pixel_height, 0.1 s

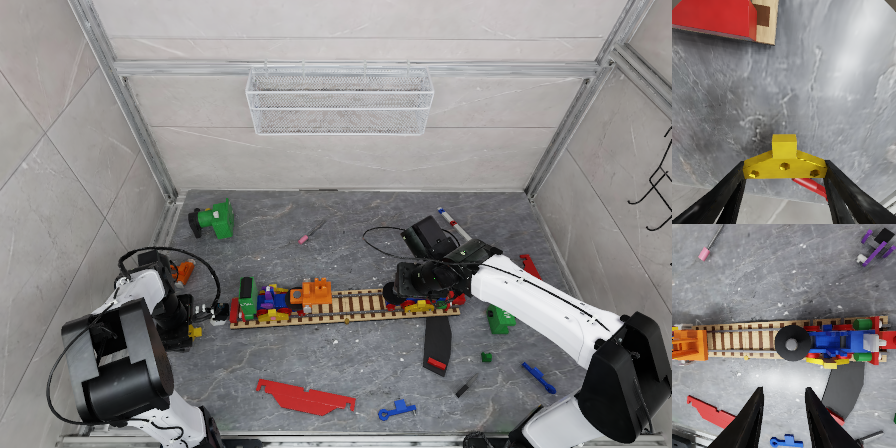R 161 731 430, -21 91 37, 98 21 5, 39. L -345 843 368, -2 100 3, 21 3 -98, 72. Camera 888, 1 77 64, 100 -1 0

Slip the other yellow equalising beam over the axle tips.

R403288167487501508501 L185335064504497496490
